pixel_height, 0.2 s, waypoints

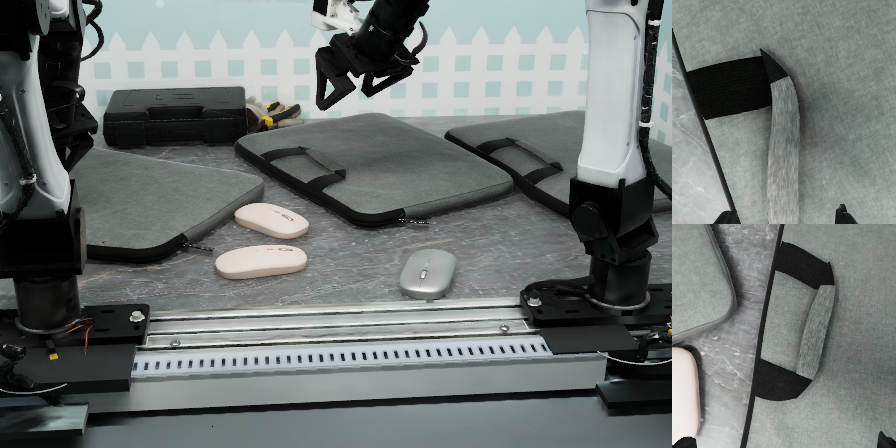R 14 340 1208, -40 81 42, 73 1 68, 79. L -371 410 1094, -28 91 30, 75 1 66, 45. Camera 502, 0 40 91, 100 0 0

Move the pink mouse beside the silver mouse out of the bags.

R333121144499494498499 L044172092500500500499
